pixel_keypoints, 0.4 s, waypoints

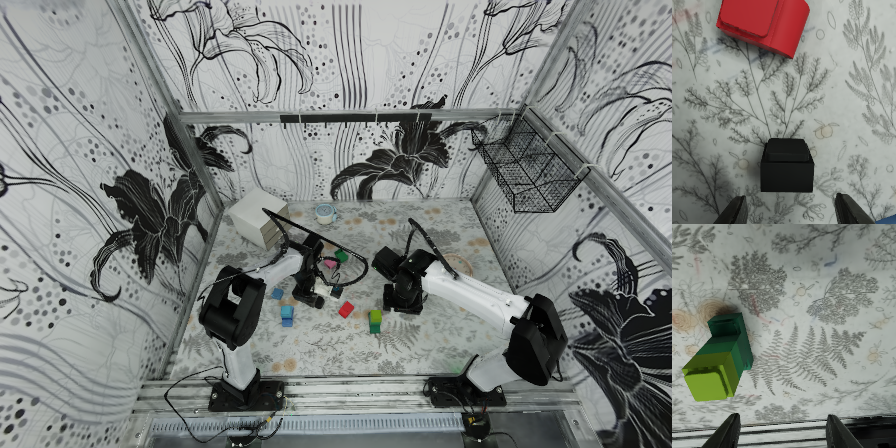R 182 251 801, 1 64 77, 99 9 -9, 53. L -71 243 906, 21 70 69, -36 71 -61, 49. Camera 906, -1 -64 -77

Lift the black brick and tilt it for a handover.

R569599500547625500576629499 L469582524478624520486602511
